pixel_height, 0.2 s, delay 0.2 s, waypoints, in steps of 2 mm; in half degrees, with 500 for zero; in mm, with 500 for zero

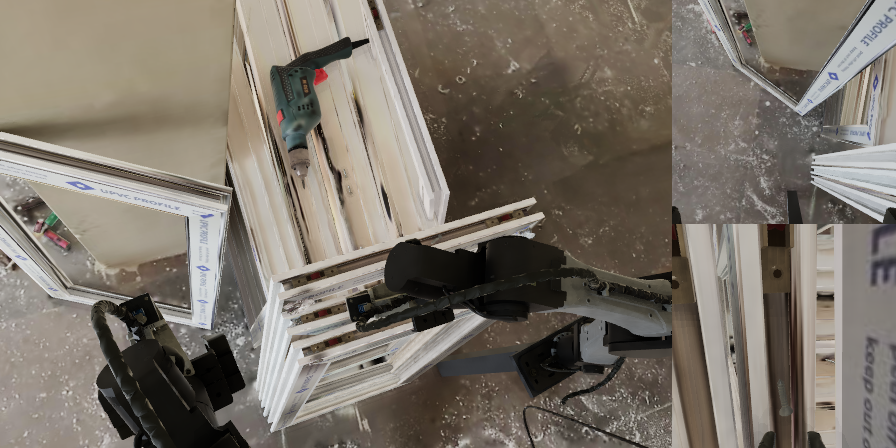R 245 775 136, -25 96 9, -27 -16 95, 16. L -52 691 31, -22 86 45, 90 -1 44, 93. Camera 1612, 20 94 28, 98 -21 0

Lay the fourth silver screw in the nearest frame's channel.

R393293421499500500501 L167362460
